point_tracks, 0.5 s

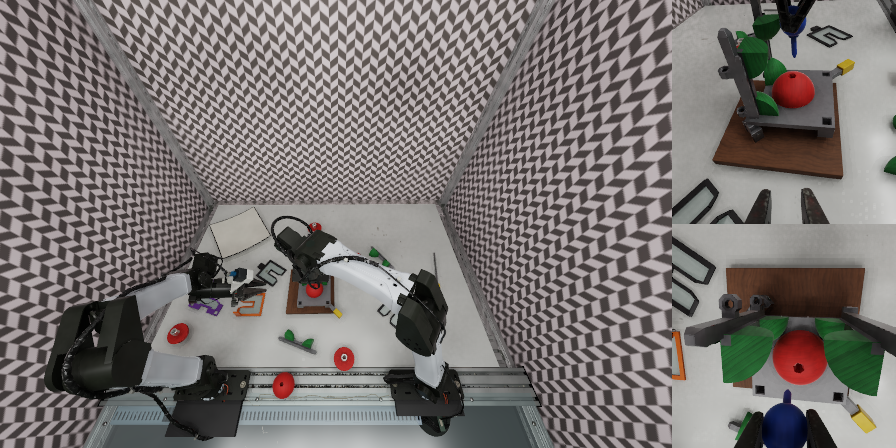R -81 167 695, -12 44 89, 99 4 11, 24. L -239 206 715, 91 10 41, 17 80 -57, 17. Camera 799, -1 -63 -77
0: (311.0, 266.7, 0.588)
1: (303.3, 276.8, 0.692)
2: (317.3, 277.1, 0.697)
10: (221.3, 288.1, 0.666)
11: (262.5, 292.8, 0.705)
12: (262.7, 281.8, 0.726)

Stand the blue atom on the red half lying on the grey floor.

0: (311.4, 270.7, 0.609)
1: (307.9, 279.4, 0.716)
2: (317.6, 279.4, 0.718)
10: (221.2, 290.4, 0.664)
11: (262.6, 295.2, 0.697)
12: (263.0, 284.2, 0.720)
